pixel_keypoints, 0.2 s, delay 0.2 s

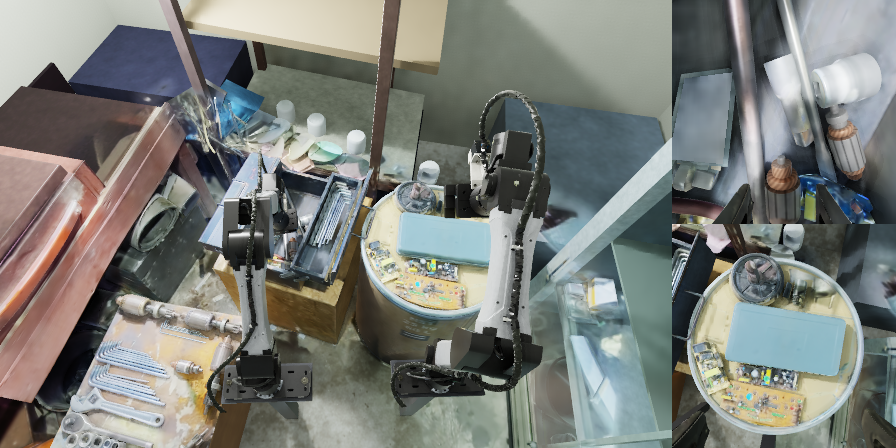R 279 -41 823, 2 4 100, 100 -1 -2, 93. L -149 19 1245, 17 32 93, 98 -18 -12, 40. Camera 1135, -1 -53 -85

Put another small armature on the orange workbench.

R654462500 L451478524462511514449513507
